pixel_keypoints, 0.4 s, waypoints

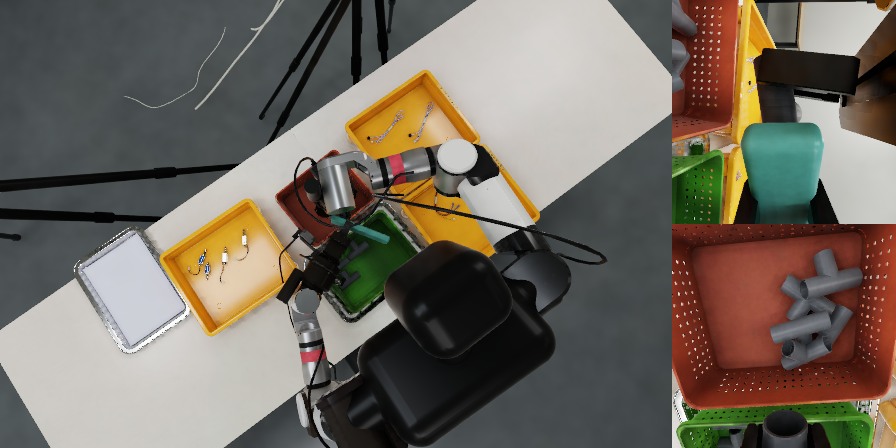R -3 -63 1107, 0 10 99, 82 -57 6, 22. L 29 9 1089, 34 -90 27, 7 -27 -96, 28. Camera 1271, 0 -11 -99

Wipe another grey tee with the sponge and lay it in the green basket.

R499456500496471501502464499 L486557501501497513500501489
